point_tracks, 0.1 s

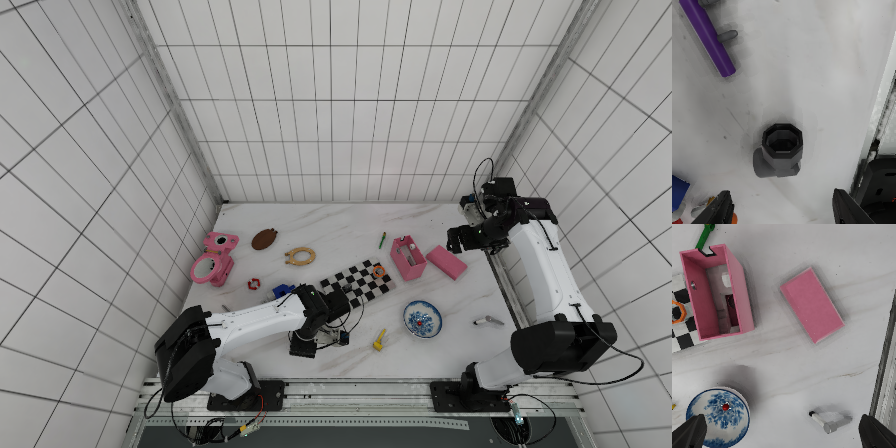R 365 59 764, -4 35 94, 99 -10 8, 93. L -92 332 770, -17 62 77, -8 77 -64, 62. Camera 882, 0 -64 -76
0: (489.9, 231.3, 0.652)
1: (446.4, 247.2, 0.760)
2: (484.8, 242.8, 0.769)
10: (307.3, 327.3, 0.678)
11: (301.2, 356.7, 0.744)
12: (305.6, 326.7, 0.796)

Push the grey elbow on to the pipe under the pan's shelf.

0: (489.9, 231.4, 0.652)
1: (446.4, 247.3, 0.760)
2: (484.8, 242.8, 0.768)
10: (307.1, 327.2, 0.679)
11: (301.1, 356.6, 0.745)
12: (305.3, 326.8, 0.797)
